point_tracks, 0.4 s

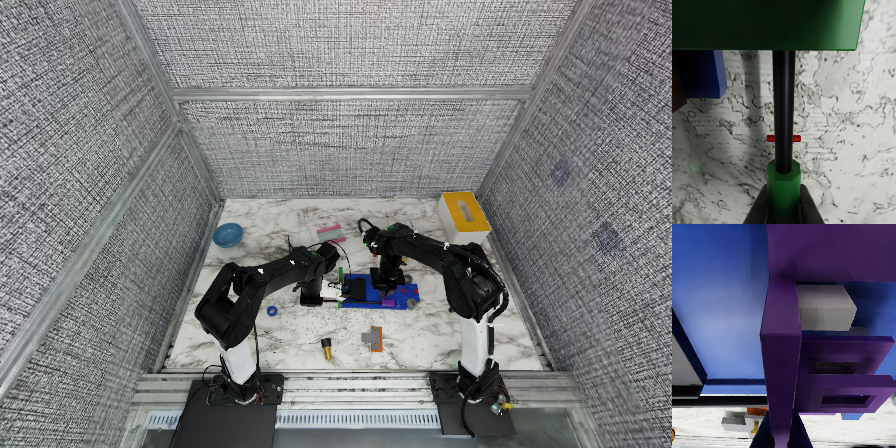R 154 229 902, -3 82 57, 100 3 1, 8. L -75 247 904, -3 62 79, -1 79 -62, 16. Camera 897, -1 -64 -77
0: (388.8, 267.5, 0.834)
1: (379.3, 294.5, 0.902)
2: (387.9, 294.7, 0.902)
10: (311.5, 283.5, 0.810)
11: (312.7, 305.4, 0.893)
12: (313.4, 295.0, 0.915)

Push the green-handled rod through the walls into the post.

0: (388.8, 267.5, 0.834)
1: (380.5, 294.5, 0.902)
2: (386.6, 294.7, 0.902)
10: (314.3, 283.5, 0.810)
11: (315.8, 303.1, 0.898)
12: (316.2, 297.2, 0.910)
